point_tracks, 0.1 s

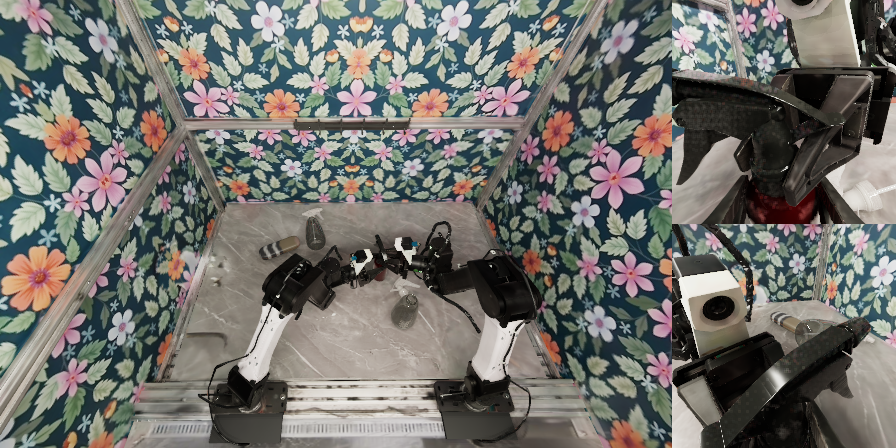R 151 110 908, -96 -14 25, 27 -76 59, 31. L 146 128 925, 94 -31 16, 35 79 -51, 47. Camera 903, 0 -64 -77
0: (419.0, 263.6, 0.878)
1: (380.3, 263.5, 0.893)
2: (382.9, 250.9, 0.923)
10: (346.1, 274.0, 0.905)
11: (383.6, 270.7, 0.908)
12: (375.0, 253.6, 0.942)

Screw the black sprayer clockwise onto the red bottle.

0: (418.4, 264.9, 0.881)
1: (380.0, 263.5, 0.900)
2: (382.2, 253.5, 0.925)
10: (346.1, 274.9, 0.908)
11: (385.1, 275.5, 0.903)
12: (374.0, 252.1, 0.951)
